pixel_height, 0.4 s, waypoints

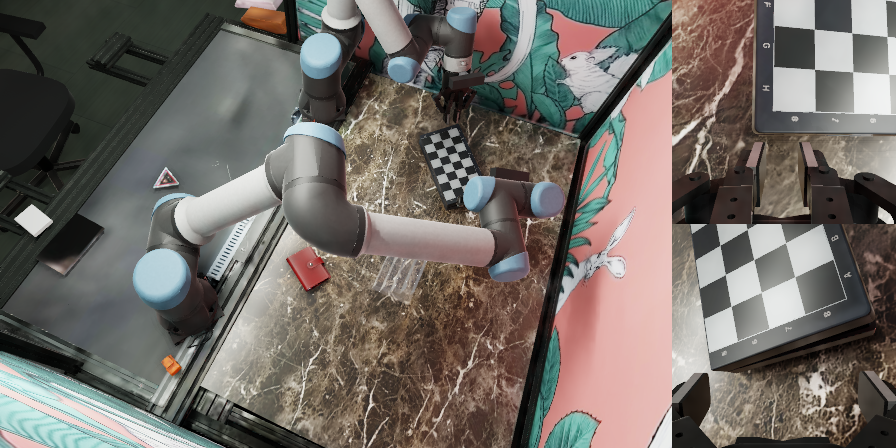R 378 1066 615, -23 86 46, 97 26 1, 85. L 350 1065 916, 8 94 -34, -97 0 -23, 21. Camera 1135, 0 89 46, 100 0 0

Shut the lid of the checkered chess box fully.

R475201101500499499501 L456119079507500502490
